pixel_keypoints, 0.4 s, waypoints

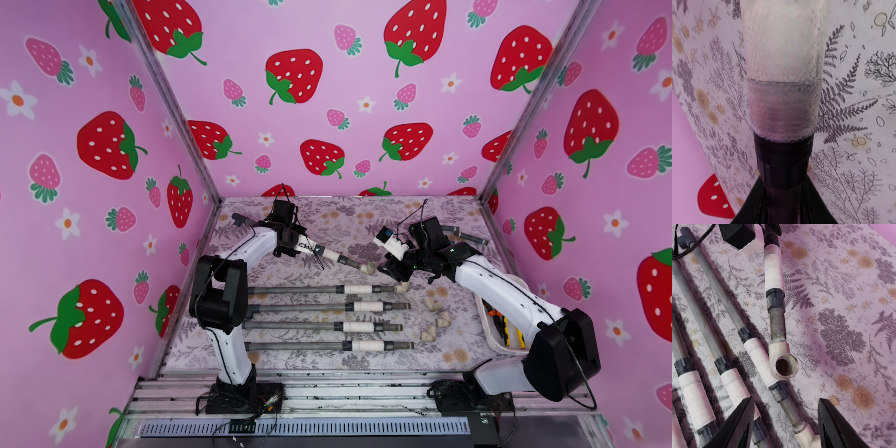R 145 114 836, -57 18 80, 55 -64 53, 48. L -118 68 995, 28 21 94, -37 92 -9, 22. Camera 894, -2 -64 -77

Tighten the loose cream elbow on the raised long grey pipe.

R579551509543566513552545506 L450512484466519489469512483
